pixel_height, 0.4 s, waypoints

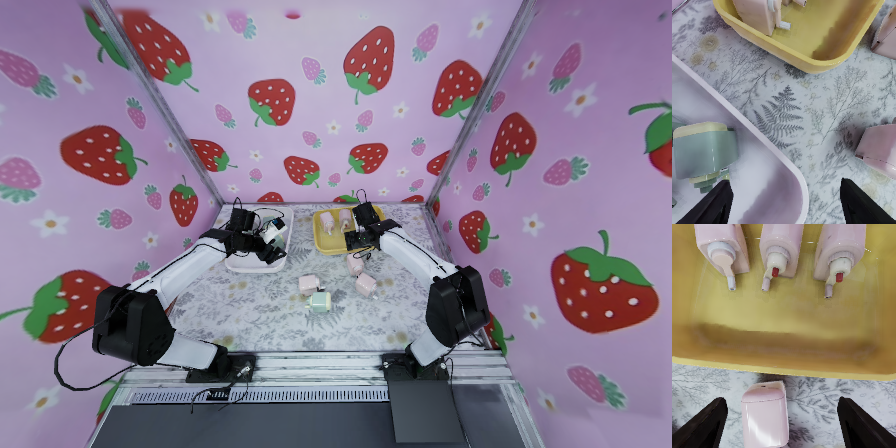R 91 643 451, -11 85 51, 98 0 21, 79. L -224 644 415, 45 80 39, 65 1 -76, 76. Camera 801, 0 77 64, 100 0 0

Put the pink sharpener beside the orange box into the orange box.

R358260120486498496501 L289277126503571494501
